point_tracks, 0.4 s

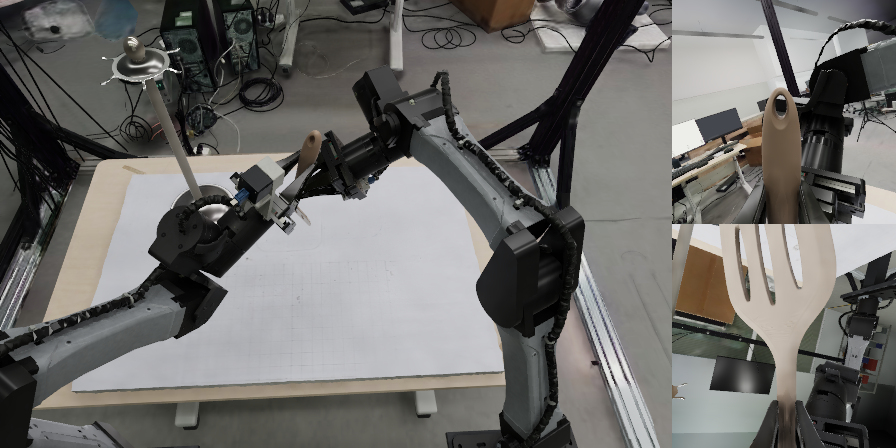R -56 -53 678, -87 44 21, 36 88 -30, 13. L -43 -85 598, 69 -72 11, 73 68 -9, 22. Camera 810, 0 -56 -83
0: (368.4, 154.0, 0.652)
1: (296.7, 181.0, 0.683)
2: (303.8, 199.2, 0.673)
10: (243.0, 225.2, 0.585)
11: (315.8, 173.2, 0.596)
12: (293.7, 152.6, 0.600)

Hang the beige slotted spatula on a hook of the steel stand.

0: (369.7, 152.7, 0.646)
1: (298.1, 182.8, 0.673)
2: (302.4, 193.9, 0.667)
10: (243.8, 225.9, 0.585)
11: (311.1, 168.9, 0.597)
12: (300.8, 159.2, 0.599)
